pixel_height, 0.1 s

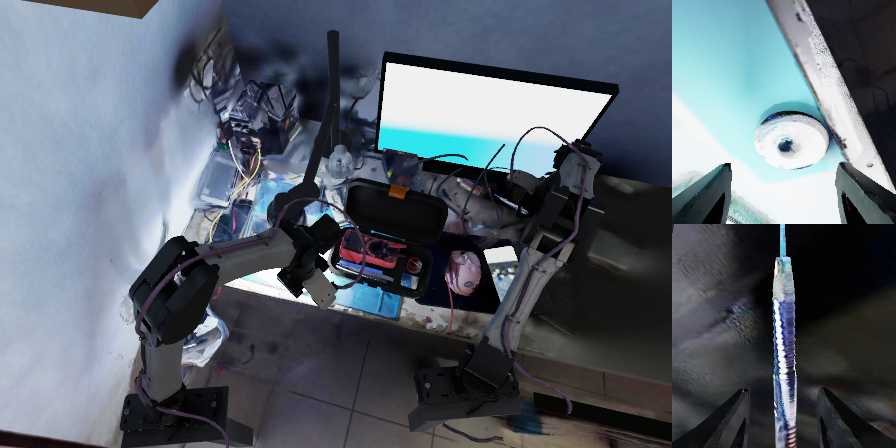R 503 923 611, -16 98 13, 67 1 74, 35. L -92 890 396, -4 99 17, -70 9 -71, 54. Camera 937, -1 85 53, 100 2 0

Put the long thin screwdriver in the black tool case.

R524210014500500500499 L304279046500500500499
